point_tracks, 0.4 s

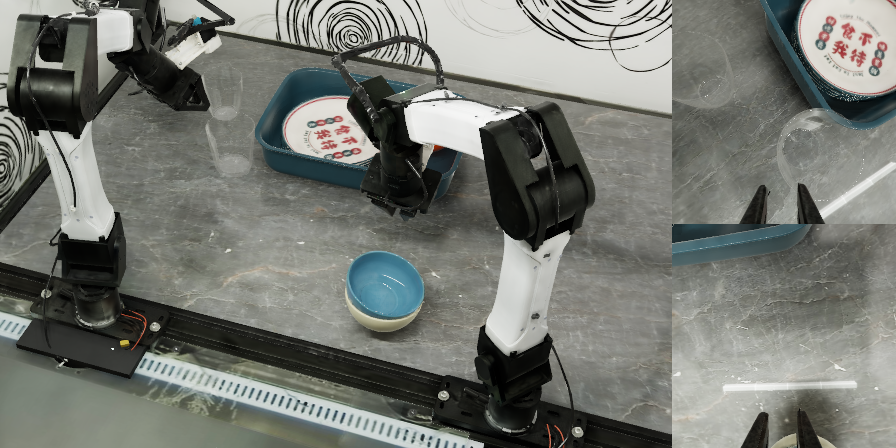R 96 -21 1411, 5 48 88, 92 32 -23, 17. L -228 -202 1569, 49 33 81, 69 42 -59, 20. Camera 1089, 0 -71 -70
0: (401.0, 167.4, 1.306)
1: (388.7, 206.3, 1.415)
2: (411.8, 214.1, 1.407)
10: (151.4, 68.4, 1.472)
11: (205.6, 106.1, 1.557)
12: (191.2, 97.8, 1.580)

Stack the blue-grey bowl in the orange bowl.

0: (387.5, 191.2, 1.254)
1: (371.8, 223.9, 1.367)
2: (400.7, 227.5, 1.363)
10: (151.6, 68.4, 1.472)
11: (205.9, 106.2, 1.557)
12: (191.2, 97.8, 1.581)
